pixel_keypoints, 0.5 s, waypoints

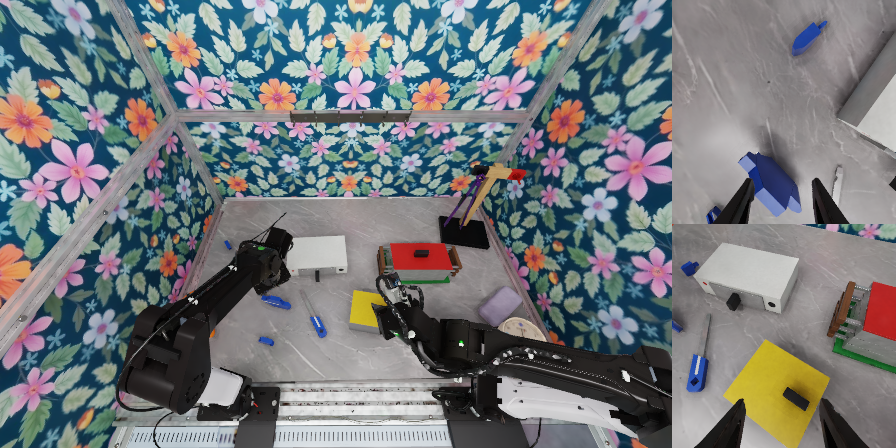R 125 206 646, -31 -16 93, 92 -30 26, 53. L -203 179 764, -20 40 89, 83 -42 37, 43. Camera 804, 0 -63 -77

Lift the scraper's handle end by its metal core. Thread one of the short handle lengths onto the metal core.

R522689534489660523516639530 L396519611411533592396545600
